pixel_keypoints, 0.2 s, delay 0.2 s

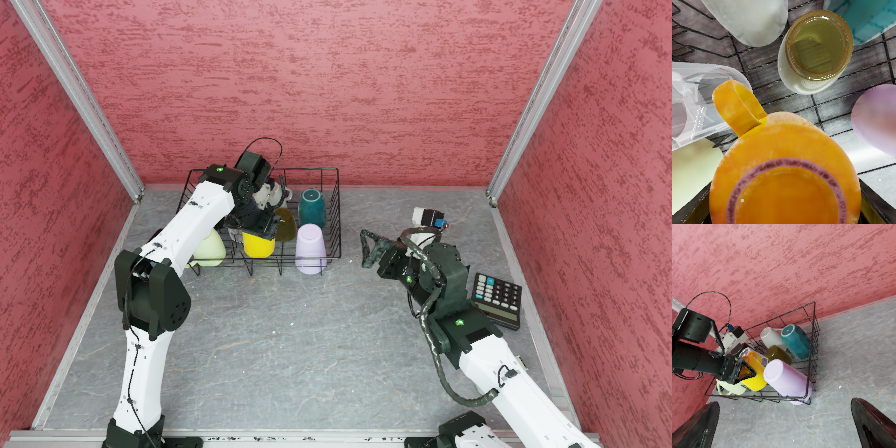R 95 30 740, -41 -55 73, 80 17 58, 98. L -199 16 938, 3 40 92, 95 29 -15, 81. Camera 879, 1 -63 -78

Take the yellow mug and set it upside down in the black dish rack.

R585579505529514513576530508 L407474470433508477412500473
